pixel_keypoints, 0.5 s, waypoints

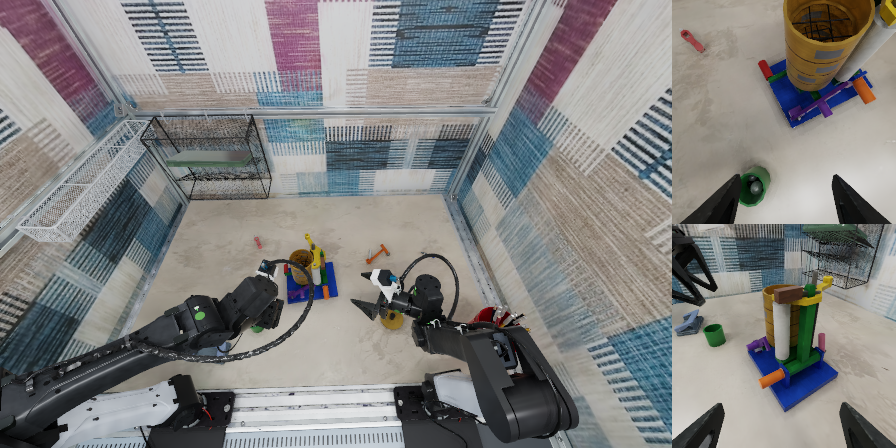R 67 179 709, -90 -22 37, 41 -70 58, 82. L -174 201 665, 16 6 99, 95 26 -17, 66. Camera 794, -1 -62 -78

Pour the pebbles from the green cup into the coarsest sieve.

R566617500516621496530571503 L413683516439643532407652497
